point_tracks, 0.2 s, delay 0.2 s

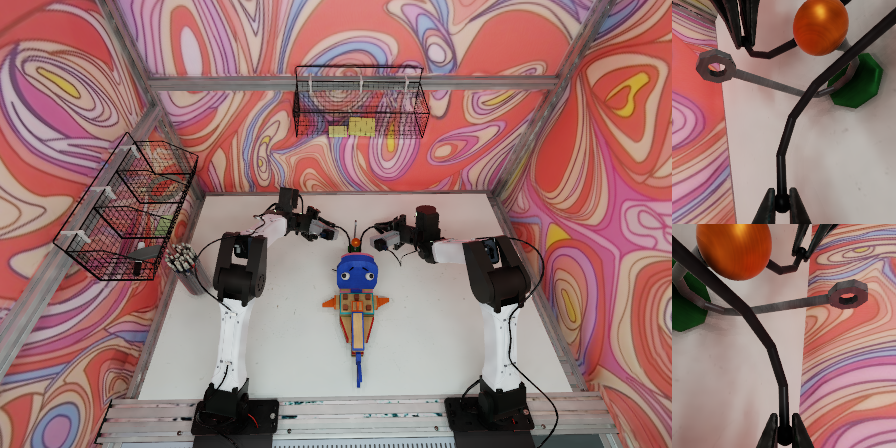R 140 9 1046, -75 -22 62, -11 -89 -44, 10. L -15 6 1050, 81 9 58, -25 94 21, 10. Camera 891, 0 -63 -78
0: (410.5, 235.2, 0.971)
1: (378.3, 230.6, 1.053)
2: (377.9, 222.6, 1.040)
10: (299.9, 222.4, 0.981)
11: (330.2, 229.9, 1.054)
12: (332.5, 221.4, 1.047)

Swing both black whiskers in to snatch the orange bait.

0: (408.1, 232.4, 0.983)
1: (375.4, 228.0, 1.059)
2: (374.9, 221.7, 1.048)
10: (303.3, 219.9, 0.991)
11: (334.2, 228.1, 1.057)
12: (336.2, 221.4, 1.052)
